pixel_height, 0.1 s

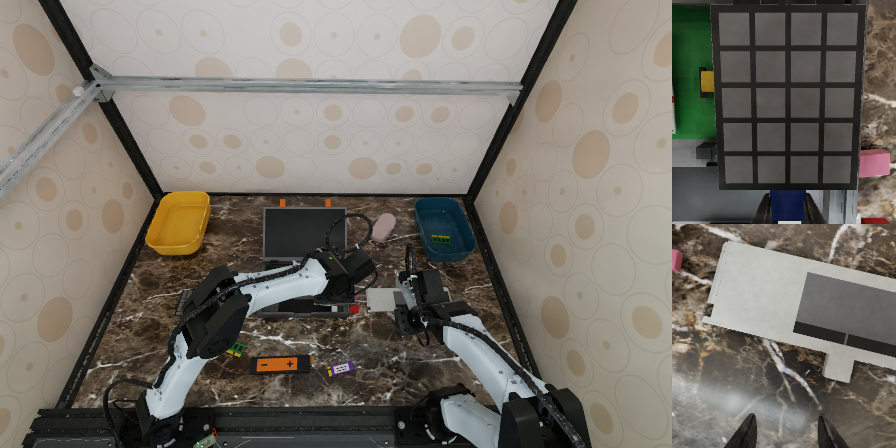R 199 807 367, -12 91 41, 96 1 27, 37. L 11 824 438, 0 94 35, 100 -1 2, 17. Camera 875, 2 76 65, 100 -2 0

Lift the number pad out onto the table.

R406318068500500500501 L319293079499500501486
